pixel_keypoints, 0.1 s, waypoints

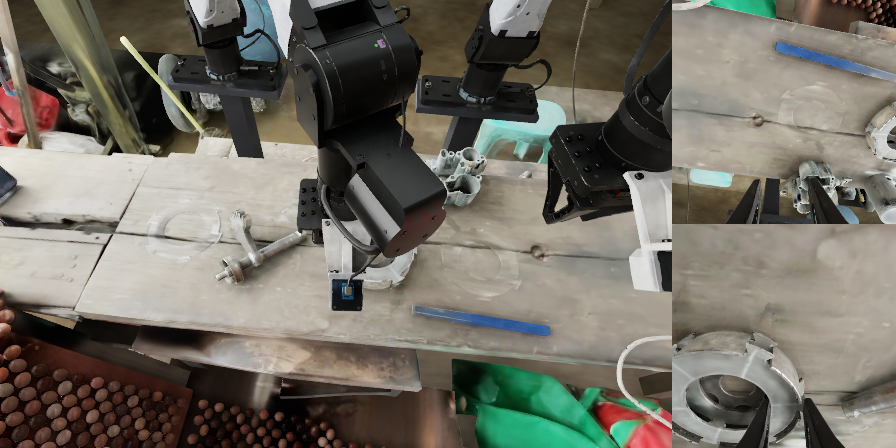R 10 25 457, -1 53 85, -100 -2 1, 26. L 236 -13 359, 1 51 86, -100 7 -3, 35. Camera 430, 0 -55 -84

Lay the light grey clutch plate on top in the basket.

R511449515522534511494534510 L824345500704484500761477499
